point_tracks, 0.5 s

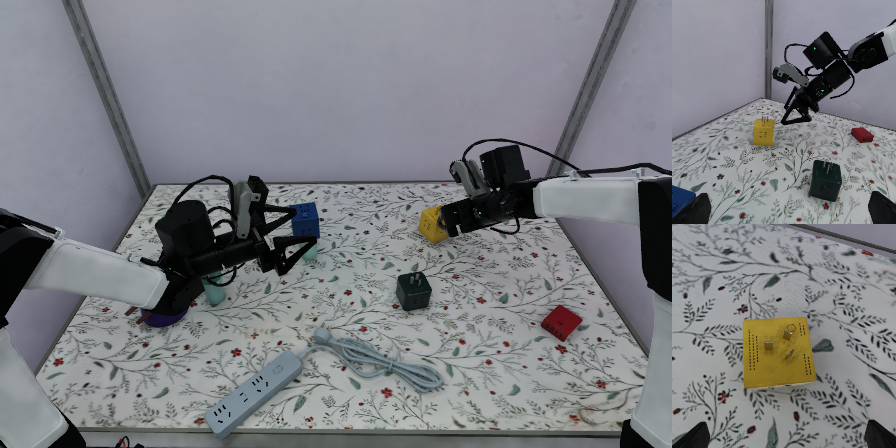R 275 -14 854, -21 13 97, 93 -27 24, 92. L -64 4 671, 90 -31 31, 43 51 -74, 93. Camera 650, -2 -76 -65
0: (491.7, 208.8, 0.737)
1: (437.2, 224.4, 0.840)
2: (480.0, 211.3, 0.867)
10: (232.5, 248.8, 0.634)
11: (312.1, 244.2, 0.630)
12: (288.8, 210.9, 0.713)

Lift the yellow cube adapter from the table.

0: (489.2, 211.4, 0.754)
1: (433.5, 226.2, 0.851)
2: (474.0, 212.4, 0.885)
10: (250.1, 236.9, 0.636)
11: (329.3, 227.9, 0.630)
12: (302.4, 196.7, 0.713)
